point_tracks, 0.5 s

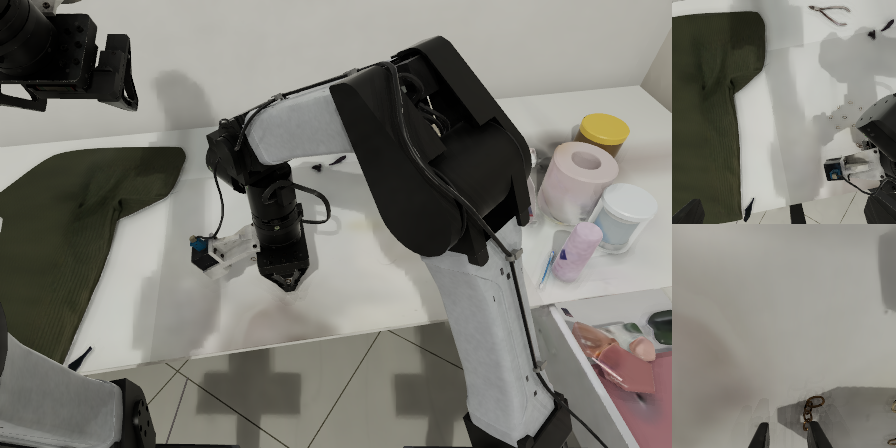R -70 79 661, 5 72 69, -17 -68 72, 23. L -258 -127 468, 2 25 97, 100 1 -2, 94. Camera 560, -1 -68 -73
0: (276.0, 217.9, 0.578)
1: (289.3, 290.1, 0.646)
2: (286.3, 267.2, 0.677)
10: (-2.6, 20.3, 0.352)
11: (138.9, 100.4, 0.467)
12: (28.4, 99.6, 0.469)

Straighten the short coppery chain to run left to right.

0: (276.3, 209.6, 0.580)
1: (287.1, 280.0, 0.652)
2: (284.3, 256.6, 0.682)
10: (-2.7, 20.2, 0.352)
11: (139.0, 100.3, 0.467)
12: (28.3, 99.5, 0.469)
